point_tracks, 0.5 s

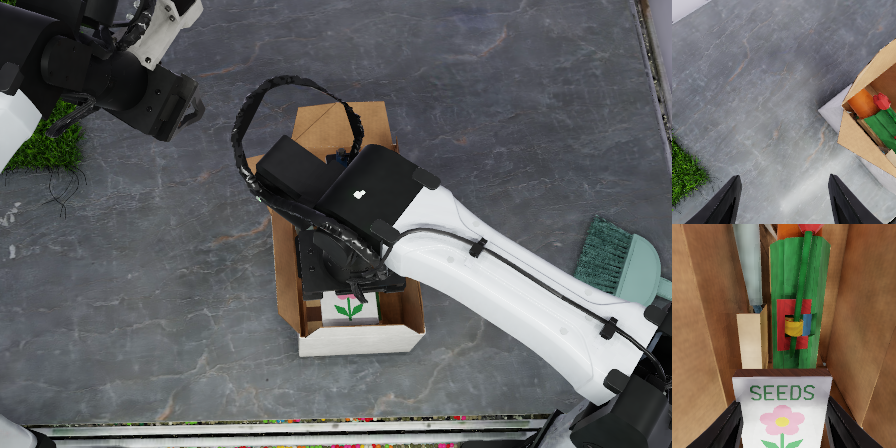R 12 60 728, -4 31 95, 99 -9 7, 61. L -179 -138 702, 28 -2 96, 83 51 -23, 66. Camera 850, 5 -36 -93
0: (353.7, 247.7, 0.614)
1: (310.1, 280.7, 0.725)
2: (382.2, 273.9, 0.731)
10: (100.5, 74.3, 0.587)
11: (201.1, 115.0, 0.692)
12: (139.6, 77.8, 0.712)

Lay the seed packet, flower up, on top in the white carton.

0: (347.5, 248.1, 0.625)
1: (307.0, 276.4, 0.737)
2: (372.6, 270.6, 0.743)
10: (100.5, 74.4, 0.587)
11: (200.7, 115.0, 0.692)
12: (139.8, 78.2, 0.712)
